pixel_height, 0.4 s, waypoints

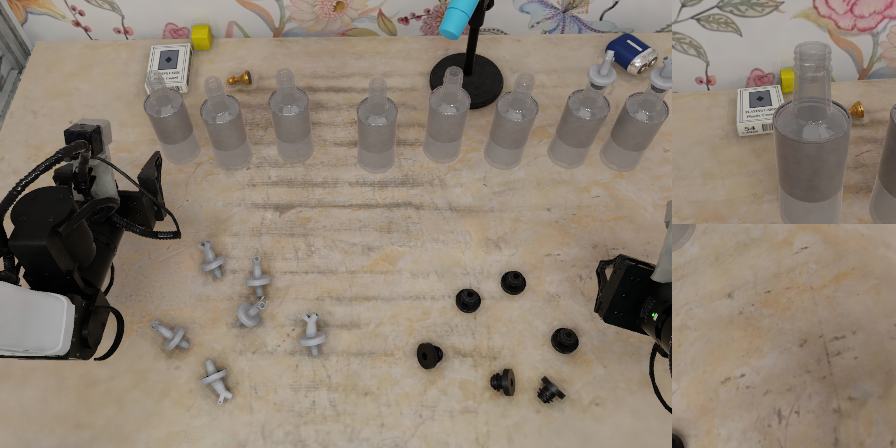R 296 629 310, -1 68 74, 95 24 -22, 45. L -284 591 465, 8 15 99, 100 4 -9, 70. Camera 705, -4 85 52, 100 4 0

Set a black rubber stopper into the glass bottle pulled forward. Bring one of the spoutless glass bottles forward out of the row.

R602350077436537528500 L141151109497507495501
